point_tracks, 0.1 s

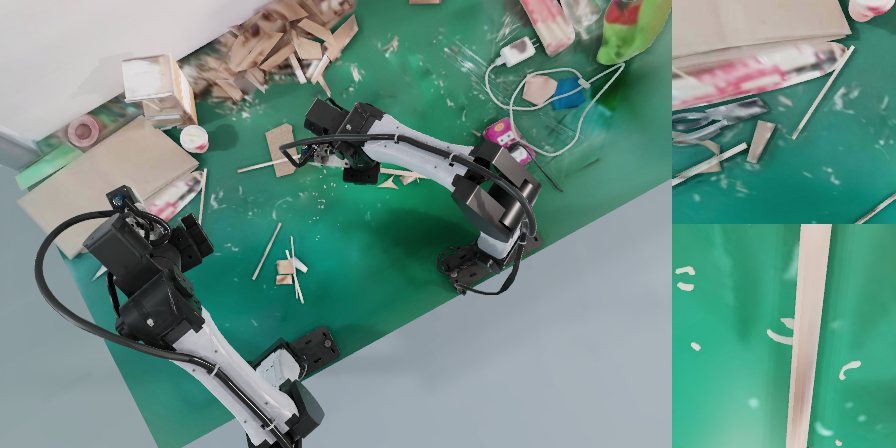R 55 -111 1193, 7 14 99, 10 -99 14, 34. L -265 25 927, -22 -31 92, 88 -48 5, 92. Camera 1225, 0 -10 -99
0: (362.6, 151.6, 1.075)
1: (362.9, 180.9, 1.190)
2: (365.3, 154.1, 1.197)
10: (158.6, 270.7, 0.816)
11: (194.8, 223.2, 0.930)
12: (129.3, 258.3, 0.924)

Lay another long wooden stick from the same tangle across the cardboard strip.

0: (368.3, 149.3, 1.066)
1: (365.8, 177.7, 1.182)
2: (369.8, 150.4, 1.188)
10: (158.6, 270.7, 0.816)
11: (194.8, 223.1, 0.929)
12: (129.3, 258.2, 0.924)
